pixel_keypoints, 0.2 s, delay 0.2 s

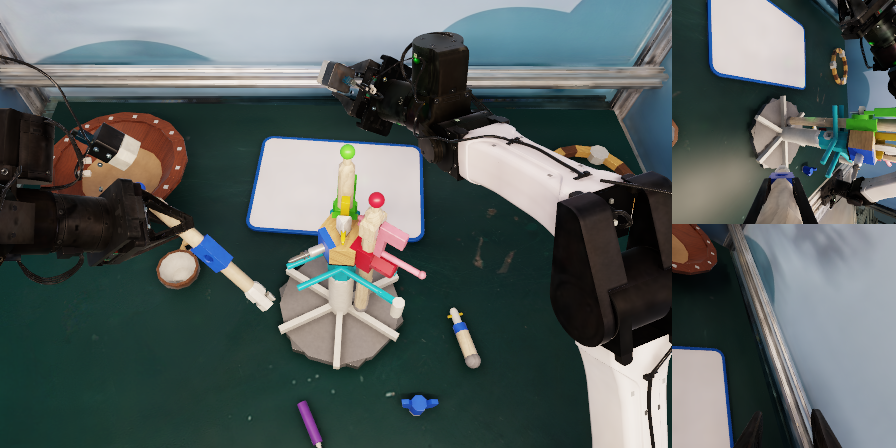R 13 -214 750, -69 -41 59, 34 -91 -23, 32. L -189 2 589, 67 2 74, 70 -34 -63, 18. Camera 703, 1 -54 -84

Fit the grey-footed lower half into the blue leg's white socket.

R570320481501319482514264485 L237500500347498509340506491
